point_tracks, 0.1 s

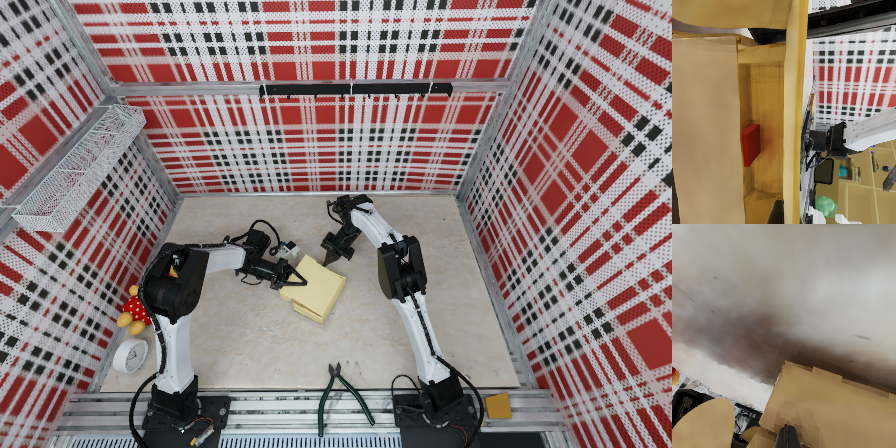R -33 126 957, -55 73 40, 81 59 1, 0. L -102 175 901, 94 34 6, 24 -52 -82, 2. Camera 875, -1 -64 -77
0: (346.7, 236.5, 0.909)
1: (323.0, 261.6, 0.957)
2: (328.0, 265.3, 0.957)
10: (264.0, 269.4, 0.893)
11: (302.7, 281.1, 0.892)
12: (301.6, 283.8, 0.910)

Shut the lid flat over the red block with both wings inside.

10: (263.8, 267.3, 0.878)
11: (303.0, 280.0, 0.884)
12: (301.7, 282.2, 0.901)
